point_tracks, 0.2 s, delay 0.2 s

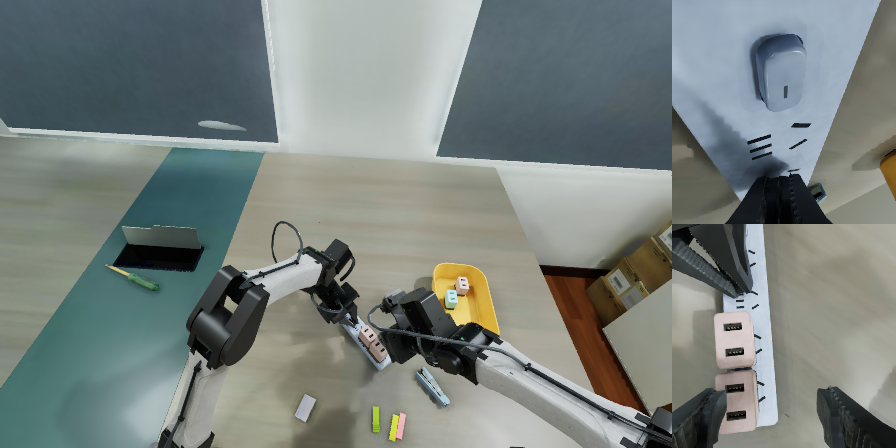R 128 250 754, -34 19 92, 85 -36 39, 44. L 45 254 856, 50 73 47, 77 -62 16, 0. Camera 838, 3 -69 -73
0: (421.9, 339.4, 0.644)
1: (380.6, 339.4, 0.742)
2: (402.4, 325.8, 0.766)
10: (329.7, 292.3, 0.800)
11: (355.9, 318.8, 0.857)
12: (350.1, 323.9, 0.854)

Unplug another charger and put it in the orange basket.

0: (411.2, 344.8, 0.643)
1: (368.8, 343.1, 0.737)
2: (390.0, 327.6, 0.765)
10: (327.5, 297.3, 0.812)
11: (349.4, 324.6, 0.874)
12: (343.6, 329.4, 0.869)
